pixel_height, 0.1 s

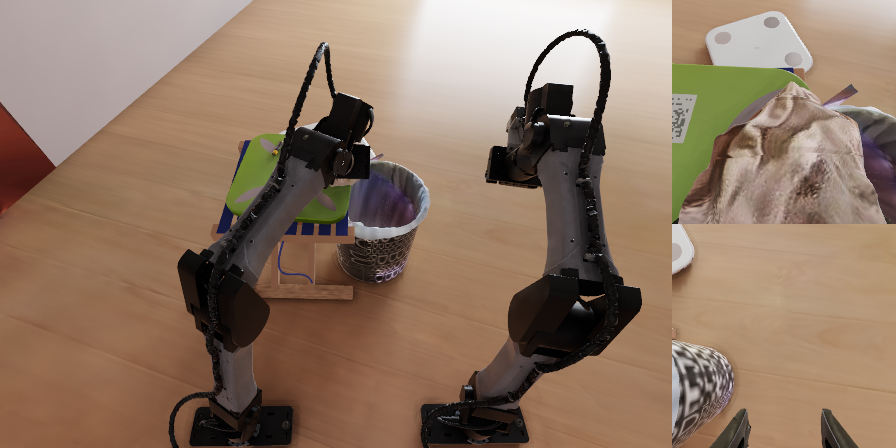R 329 521 534, 6 83 55, 98 5 -17, 47. L 0 510 572, 6 68 73, 100 -1 -7, 76. Camera 830, -2 78 62, 100 2 0

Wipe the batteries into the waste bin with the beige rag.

R501176309500500500501 L307141349505509500496
